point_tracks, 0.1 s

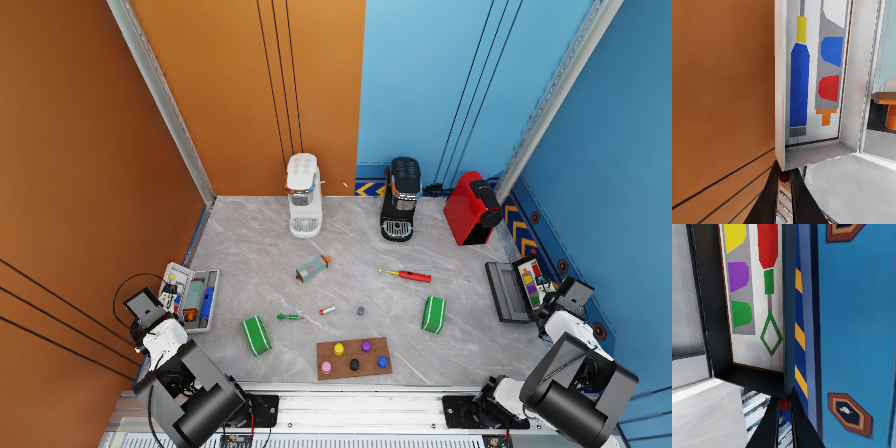R 617 266 821, 63 28 73, 77 -35 -53, 11. L -501 290 807, -62 31 72, 78 34 52, 12. Camera 877, 0 -64 -76
0: (556.6, 318.8, 0.733)
1: (554.1, 321.8, 0.829)
2: (567.3, 319.9, 0.812)
10: (159.3, 328.9, 0.721)
11: (157.1, 332.3, 0.816)
12: (144.1, 330.4, 0.799)

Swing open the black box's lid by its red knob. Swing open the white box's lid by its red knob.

0: (551.9, 323.1, 0.740)
1: (548.7, 327.3, 0.835)
2: (556.9, 325.9, 0.826)
10: (163.6, 331.6, 0.728)
11: (161.7, 335.3, 0.822)
12: (153.7, 334.1, 0.813)
